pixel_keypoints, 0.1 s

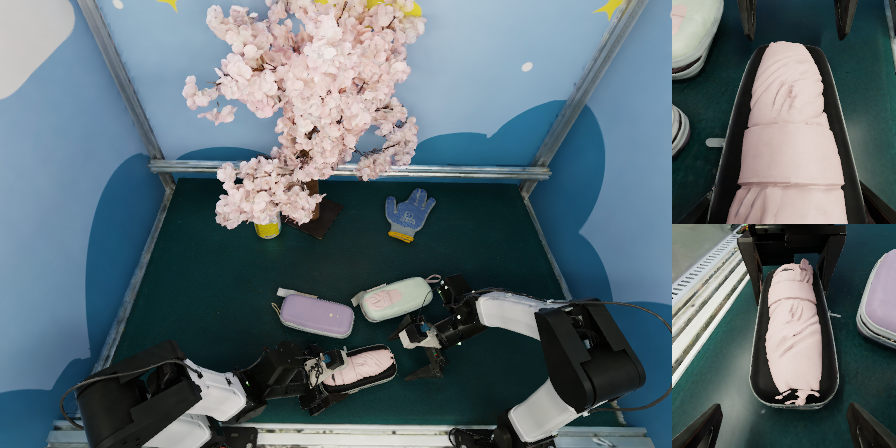R 147 297 836, -82 52 24, -29 -74 61, 90. L 1 340 834, 78 15 60, 30 75 -59, 82. Camera 885, 2 -62 -79

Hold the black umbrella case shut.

R597669516560741518542667519 L455735500507757504494697497
